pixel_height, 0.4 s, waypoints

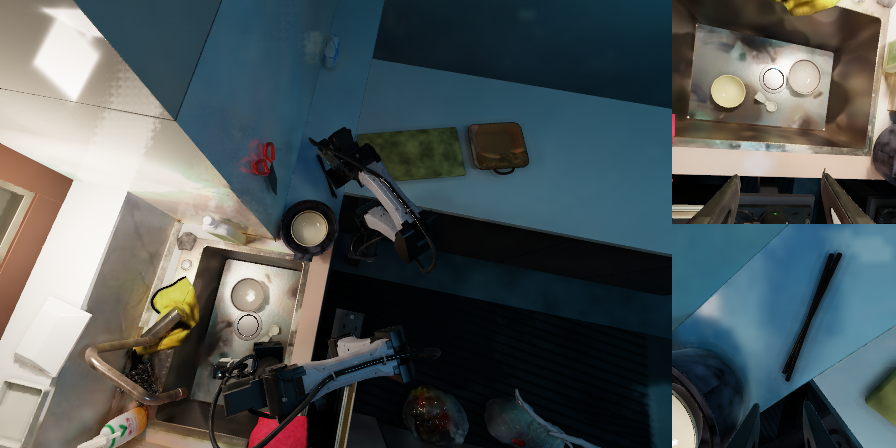R -5 965 421, -33 93 17, 75 14 65, 28. L -185 853 -108, -38 90 20, 7 -19 98, 57. Camera 1088, 0 96 27, 100 0 0

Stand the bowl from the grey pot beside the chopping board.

R326204140474483511498 L266400251484461515501
